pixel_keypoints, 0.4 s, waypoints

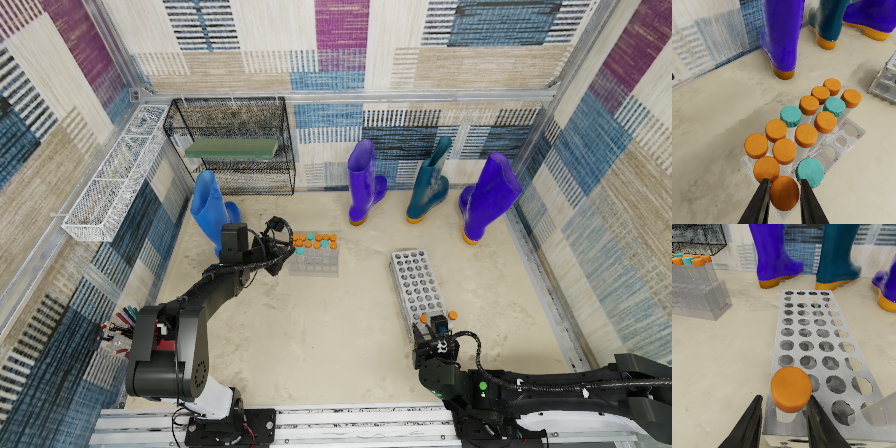R 212 253 814, -17 -54 83, 98 -15 10, 32. L -131 66 912, 61 -19 77, 72 52 -45, 20. Camera 889, -1 -62 -78

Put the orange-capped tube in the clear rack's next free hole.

R606718500576655500594650499 L418553500460544496446528504
